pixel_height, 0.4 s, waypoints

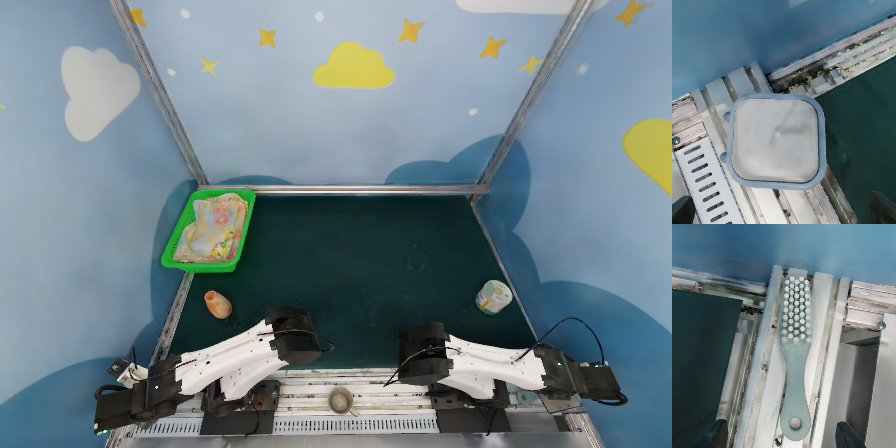R 540 778 124, 52 85 10, 19 -1 -98, 59. L -423 771 121, -54 80 25, 43 1 90, 94. Camera 877, 1 77 64, 100 -1 0

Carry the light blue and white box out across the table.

R550392090501500501501 L160391098502503501500
